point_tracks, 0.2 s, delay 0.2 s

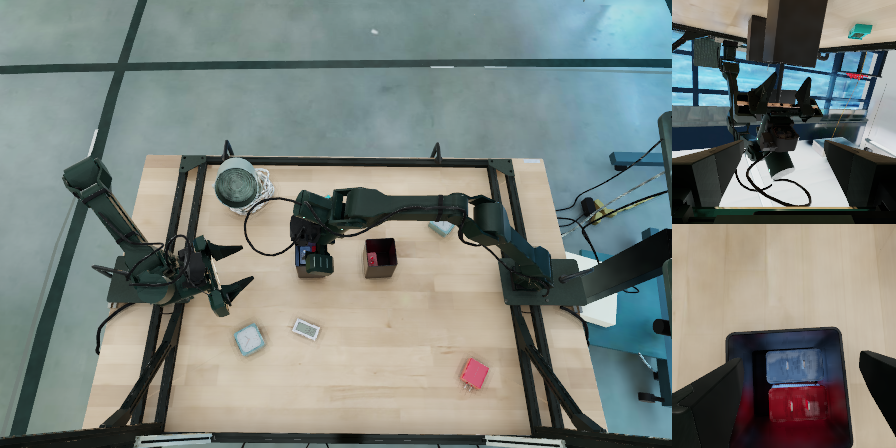R -73 52 992, -51 37 78, -4 -91 40, 62. L -210 91 916, 92 -33 22, -40 -77 49, 80. Camera 1056, 1 -41 -91
0: (330.5, 227.5, 0.898)
1: (306.3, 261.0, 0.975)
2: (306.0, 229.7, 1.008)
10: (190.5, 283.4, 0.889)
11: (237.2, 246.4, 0.940)
12: (249.7, 282.6, 0.891)

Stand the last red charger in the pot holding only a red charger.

0: (330.8, 223.2, 0.878)
1: (306.0, 259.3, 0.954)
2: (305.7, 224.5, 0.990)
